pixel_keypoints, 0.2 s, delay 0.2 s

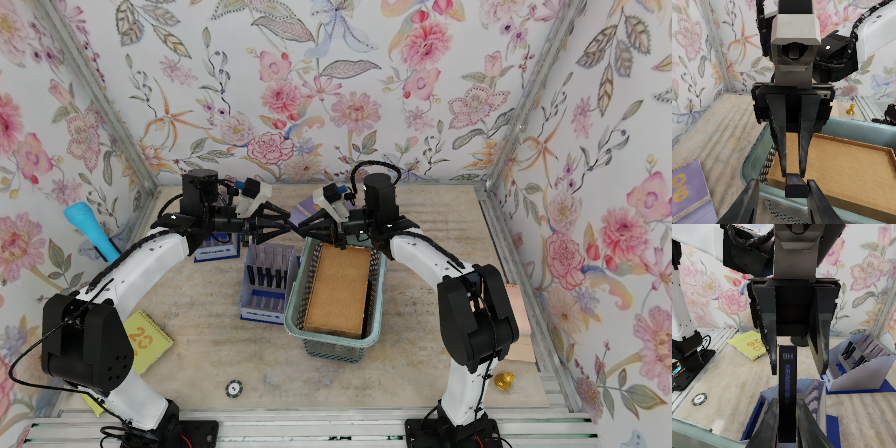R -71 10 783, -99 13 2, -9 -77 63, 12. L -110 -5 773, 98 4 21, 10 77 -63, 34. Camera 884, -1 -63 -78

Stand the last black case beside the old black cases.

R522496501468513506468499500 L392496495449516490449485497
